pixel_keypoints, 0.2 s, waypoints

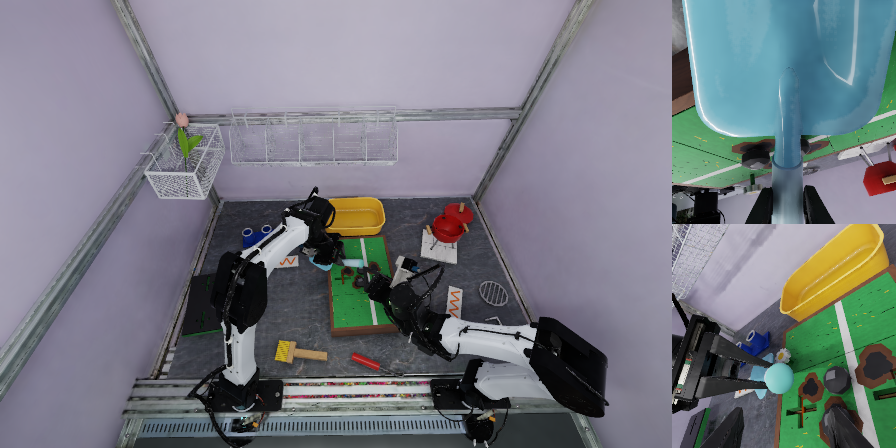R 107 144 808, -39 -53 76, 69 38 62, 49. L 17 117 880, 53 54 66, 31 -84 44, 20. Camera 877, -1 -64 -77

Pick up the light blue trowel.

R555617487529559475542573488 L486517474510536473509545486
